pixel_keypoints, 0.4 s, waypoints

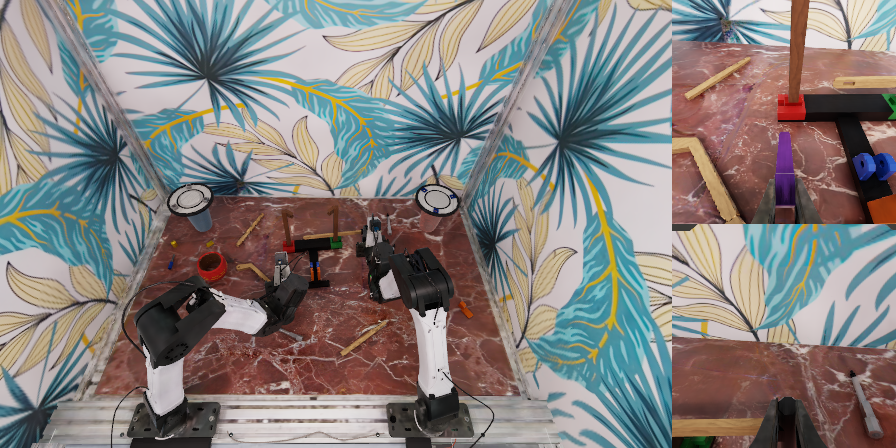R 104 18 1052, -14 -72 68, 99 -10 10, 13. L -156 147 963, -12 -45 88, 99 -8 9, 13. Camera 911, 2 -63 -78

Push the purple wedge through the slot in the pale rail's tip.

R528552494518510496524509495 L448610500453571499446572501
